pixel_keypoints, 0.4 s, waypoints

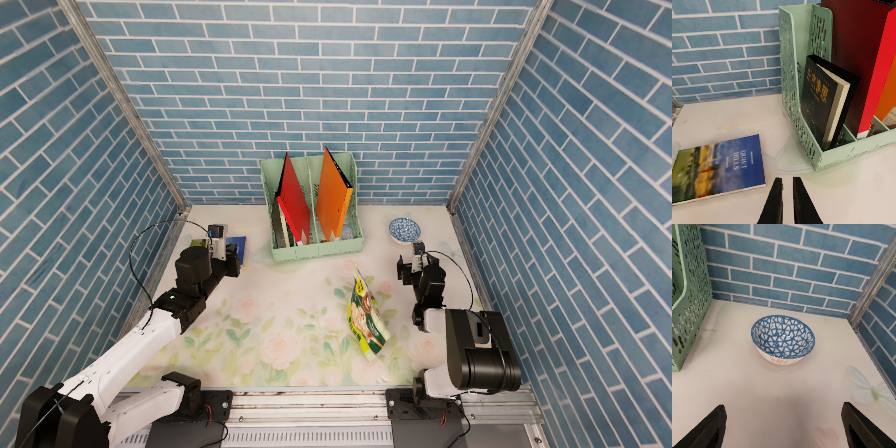R 253 107 924, 2 -56 83, 99 -13 -11, 79. L -296 66 816, 12 -48 87, 99 11 -7, 9. Camera 899, 2 -64 -77

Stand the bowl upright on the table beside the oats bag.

R585563521559550531583534541 L377574500401535501394534500
